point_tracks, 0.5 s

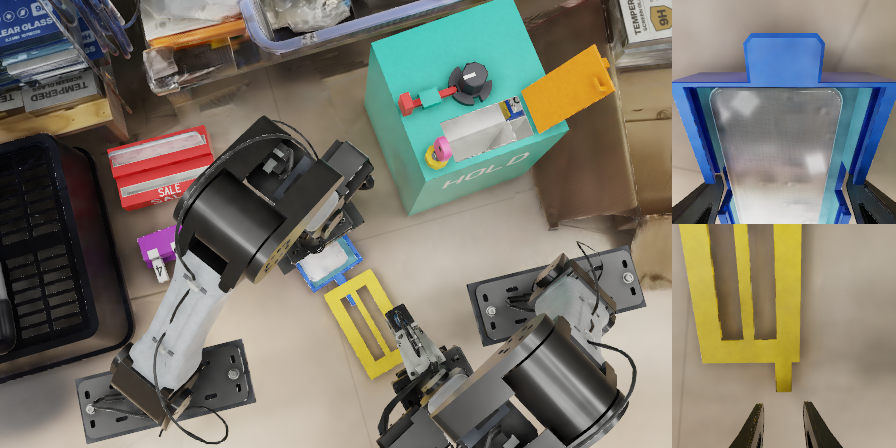R 123 209 1083, -9 -1 100, 87 -49 7, 30. L -35 18 1151, 0 18 98, 83 -55 10, 90. Camera 1157, 0 -17 -99
0: (443.0, 392.1, 0.964)
1: (408.1, 381.4, 1.081)
2: (438.3, 363.6, 1.085)
10: (310.5, 221.3, 1.033)
11: (343.2, 215.7, 1.157)
12: (281.9, 256.1, 1.145)

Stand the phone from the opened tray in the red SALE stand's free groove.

0: (442.8, 392.2, 0.964)
1: (407.9, 381.6, 1.081)
2: (438.5, 363.5, 1.085)
10: (310.5, 221.3, 1.033)
11: (326.1, 227.0, 1.154)
12: (299.3, 244.6, 1.149)
